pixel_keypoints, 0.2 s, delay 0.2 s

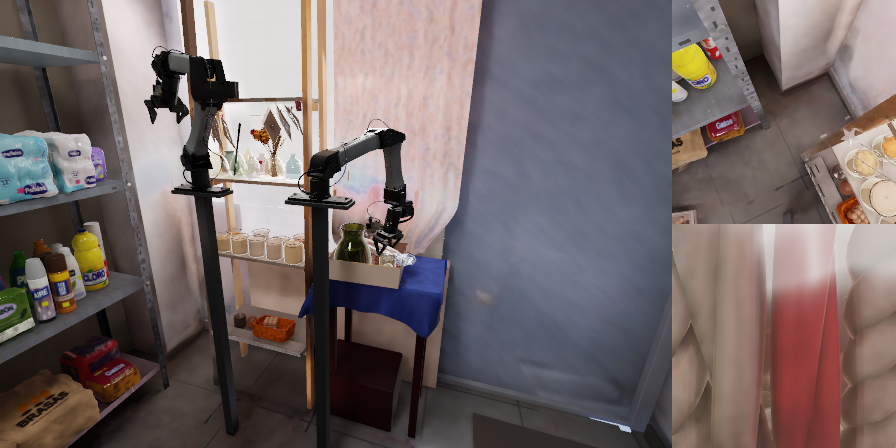R 209 109 1398, -14 90 40, 66 -22 72, 91. L -658 -399 1279, -44 63 64, 69 -22 69, 92. Camera 260, 0 -95 -31

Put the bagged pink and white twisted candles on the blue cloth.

R559471475547516479562508469 L335305500346346500316346500
